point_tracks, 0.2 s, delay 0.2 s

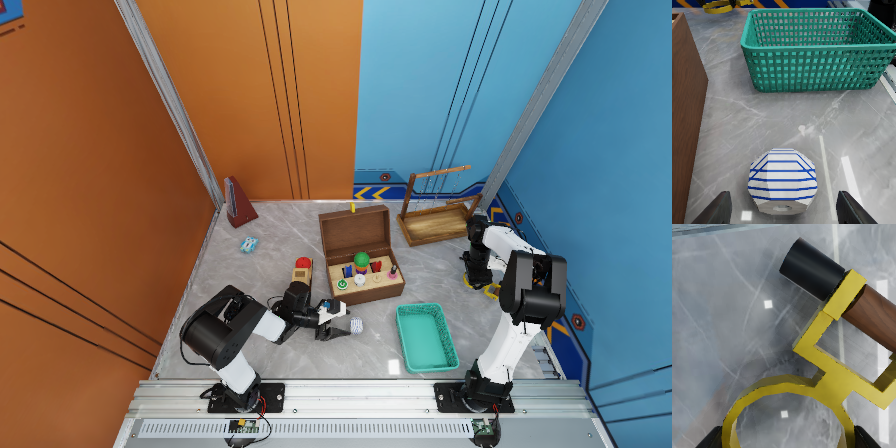R 473 183 939, 26 66 70, -11 74 -66, 71. L 32 299 835, 94 22 25, 0 76 -65, 61. Camera 879, -1 -65 -76
0: (478.5, 257.4, 0.855)
1: (471.8, 266.6, 0.969)
2: (477.9, 289.8, 0.909)
10: (308.2, 317.4, 0.804)
11: (346.9, 336.2, 0.809)
12: (346.3, 309.8, 0.861)

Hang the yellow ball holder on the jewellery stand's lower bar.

0: (481.2, 253.5, 0.832)
1: (475.1, 267.5, 0.934)
2: (478.7, 280.6, 0.902)
10: (308.0, 315.7, 0.793)
11: (346.9, 335.2, 0.799)
12: (346.7, 308.1, 0.849)
